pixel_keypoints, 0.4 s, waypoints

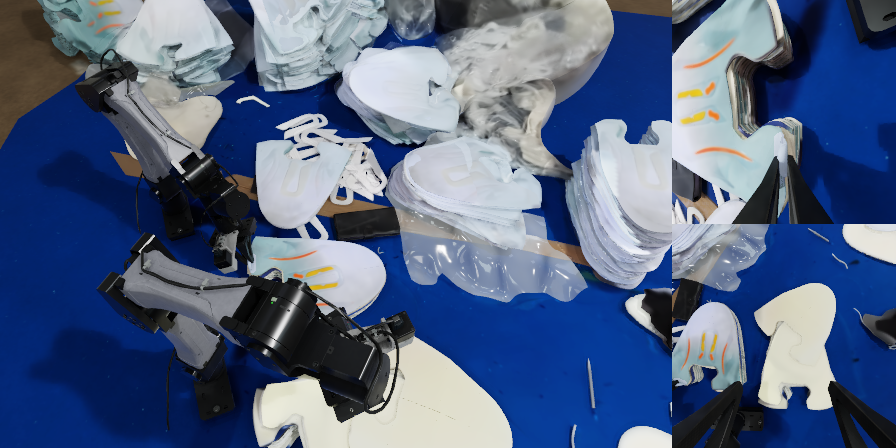R 35 213 649, 43 36 83, 36 77 -52, 92. L -209 83 1026, 33 81 49, -94 26 20, 9. Camera 960, 1 -57 -82

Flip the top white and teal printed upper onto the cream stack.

R488699500509661500538766500 L391491501410553500418551502
